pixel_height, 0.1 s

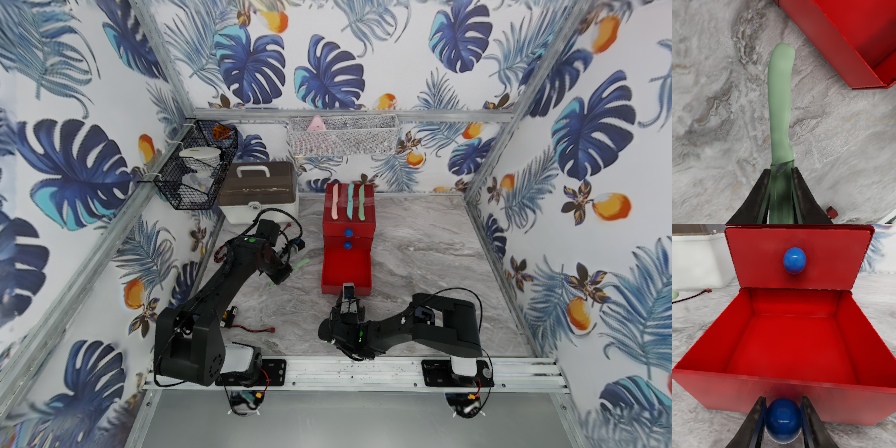R 36 806 353, -4 27 96, 100 0 4, 26. L -167 744 397, 21 95 23, 69 2 -72, 18. Camera 862, 0 77 63, 100 0 0

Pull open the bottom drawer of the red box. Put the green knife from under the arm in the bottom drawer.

R347297044495497497474 L297271130496517500482
